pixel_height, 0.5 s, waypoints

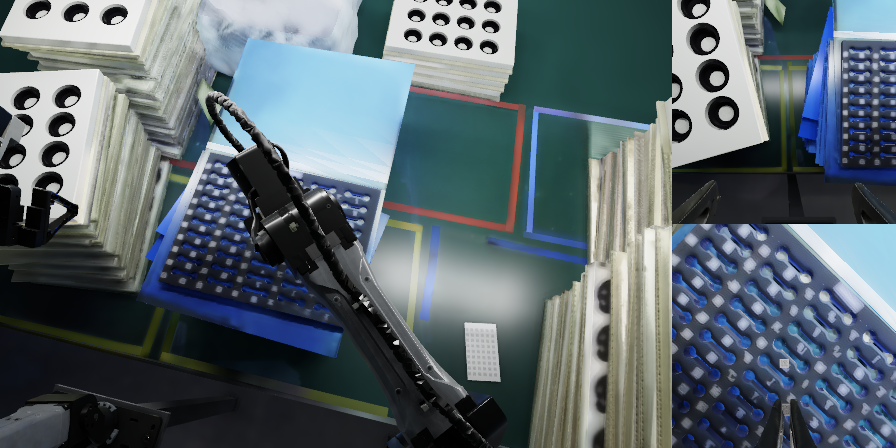R -83 609 234, -20 90 38, 87 -1 49, 7. L -380 488 213, 12 88 45, 97 -2 -23, 93. Camera 943, 0 93 35, 100 0 0

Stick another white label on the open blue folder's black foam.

R270223332502495502495 L035203455
